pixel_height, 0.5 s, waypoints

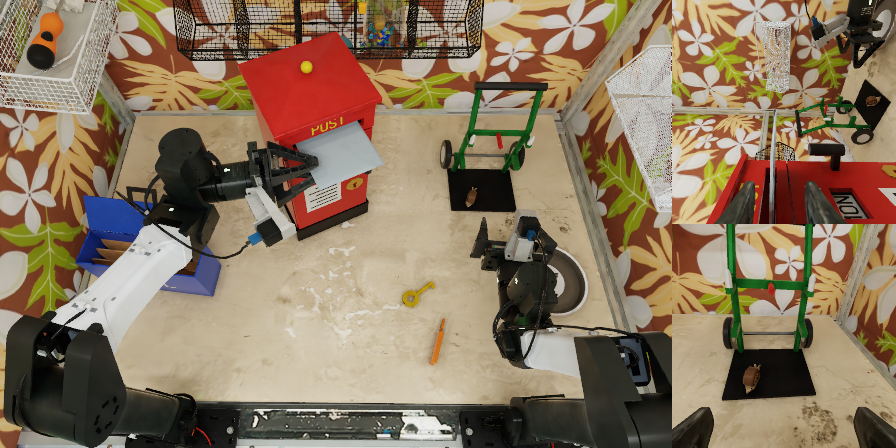R 327 732 363, 16 15 98, 99 -8 -15, 92. L -47 537 365, 99 1 16, 0 100 -3, 36. Camera 855, -1 89 45, 100 2 0

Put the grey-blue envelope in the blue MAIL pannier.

R509226123 L315168323503500499500
